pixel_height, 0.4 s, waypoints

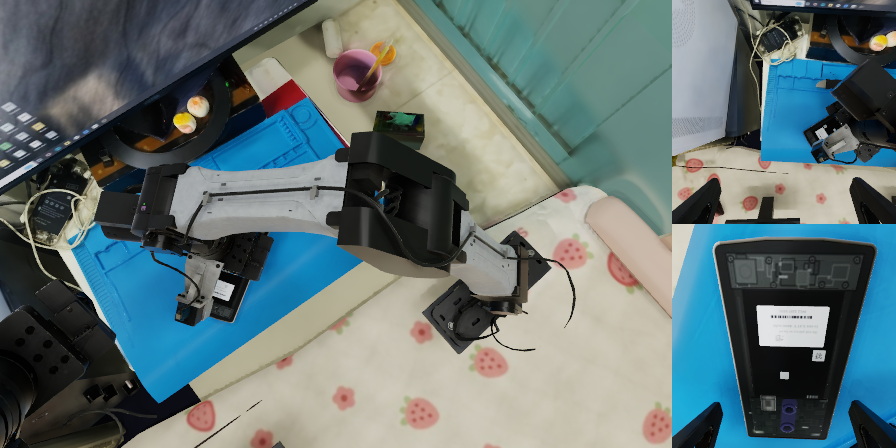R -163 672 133, 4 100 0, -95 4 31, 94. L -266 400 3, -30 87 38, 78 -1 63, 95. Camera 868, 0 97 26, 100 0 0

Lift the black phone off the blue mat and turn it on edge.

R231255170500501502501 L035338468
